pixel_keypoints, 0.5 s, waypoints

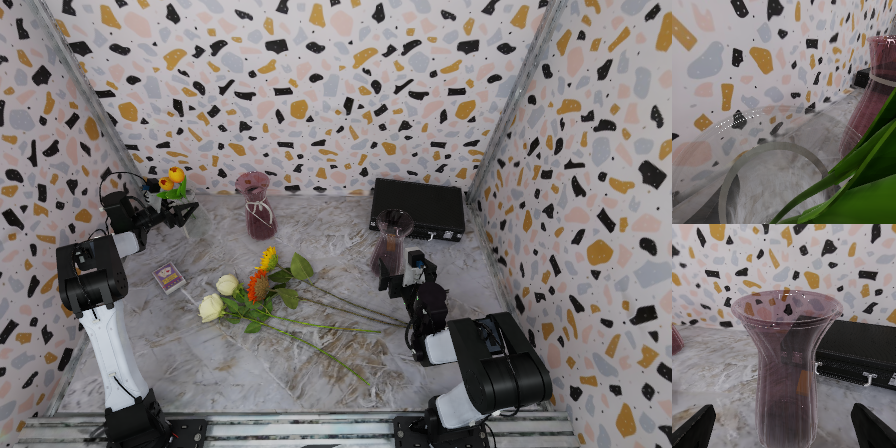R 164 93 883, -18 -70 69, 98 -13 13, 98. L -449 -73 1045, 66 -50 56, 74 52 -42, 62. Camera 888, 2 -65 -76

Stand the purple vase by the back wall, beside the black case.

R570575557533527552578518552 L315493500360473502347456498
